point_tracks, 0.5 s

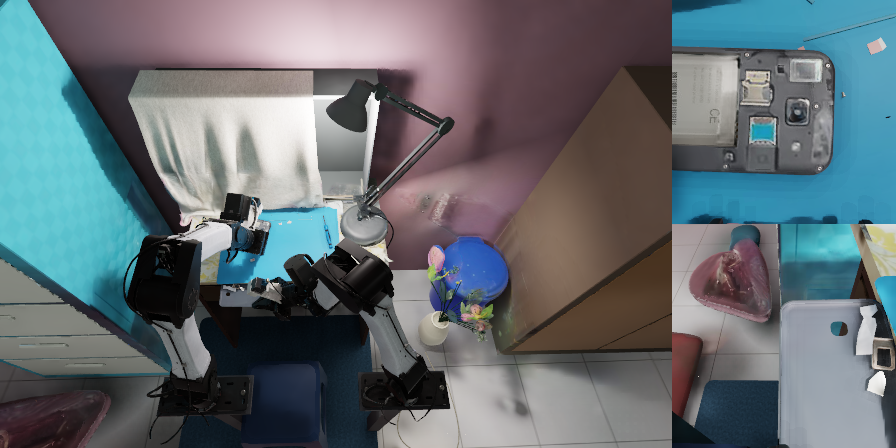R -214 220 1032, -89 29 34, -5 -81 58, 1. L -236 51 1097, 8 14 99, 97 20 -11, 62. Camera 977, 2 -55 -83
0: (294.9, 295.2, 0.991)
1: (256.5, 309.1, 1.025)
2: (257.1, 301.7, 1.038)
10: (240.2, 237.6, 0.979)
11: (267.6, 244.8, 1.093)
12: (240.4, 238.8, 1.102)

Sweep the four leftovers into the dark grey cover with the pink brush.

0: (295.3, 294.4, 0.992)
1: (257.1, 307.9, 1.027)
2: (257.7, 301.0, 1.039)
10: (240.9, 241.4, 0.994)
11: (261.0, 248.9, 1.109)
12: (247.3, 245.9, 1.114)
